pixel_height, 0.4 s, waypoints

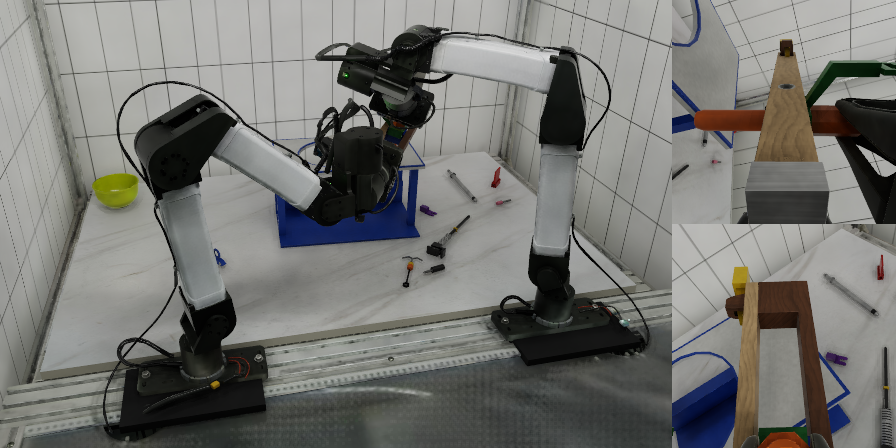R 129 377 1113, 16 50 85, 91 26 -32, 22. L 93 425 1024, 30 1 95, 25 -96 -7, 24. Camera 685, 0 49 87, 100 0 0

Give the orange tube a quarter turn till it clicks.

R404112307500499499517 L387152263500500499476
